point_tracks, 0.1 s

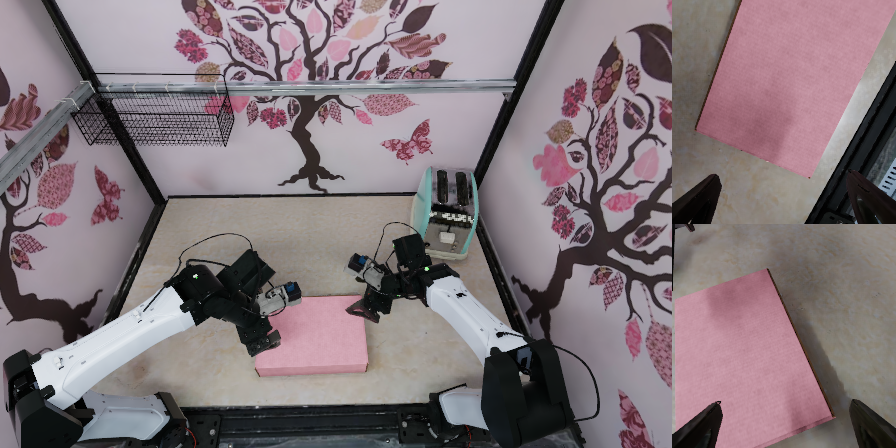R 50 173 817, -74 30 60, 29 -67 68, 92. L -152 225 740, 27 49 83, 44 70 -56, 93. Camera 879, 0 -65 -76
0: (398.1, 285.3, 0.745)
1: (350.7, 314.0, 0.779)
2: (361.8, 276.7, 0.856)
10: (240.3, 309.9, 0.641)
11: (276.5, 347.7, 0.709)
12: (259.8, 303.8, 0.772)

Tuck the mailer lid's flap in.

0: (416.4, 286.2, 0.718)
1: (368.1, 314.5, 0.764)
2: (381.6, 276.2, 0.837)
10: (218.6, 307.6, 0.648)
11: (259.9, 343.8, 0.714)
12: (244.0, 301.3, 0.778)
